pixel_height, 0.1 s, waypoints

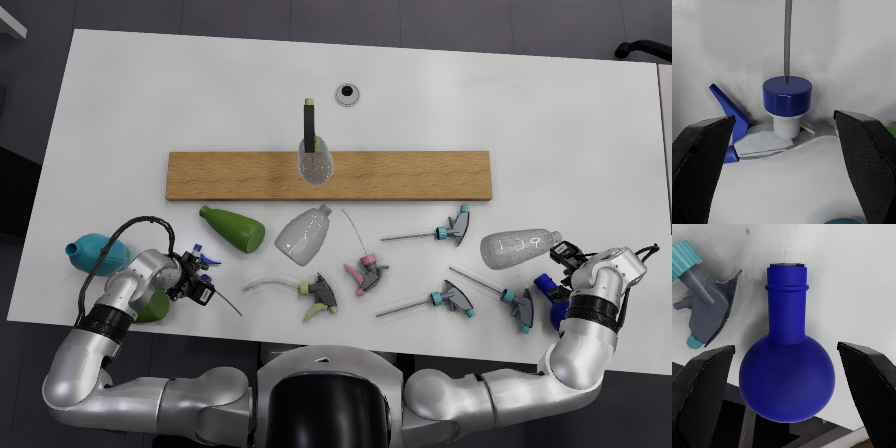R 421 773 34, 6 99 -11, 85 0 52, 56. L -291 803 50, 4 100 -3, -56 0 -83, 51. Camera 859, -2 98 20, 100 2 0

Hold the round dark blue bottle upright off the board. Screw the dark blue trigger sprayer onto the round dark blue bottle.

R555289043501500500501 L202281018501501502499
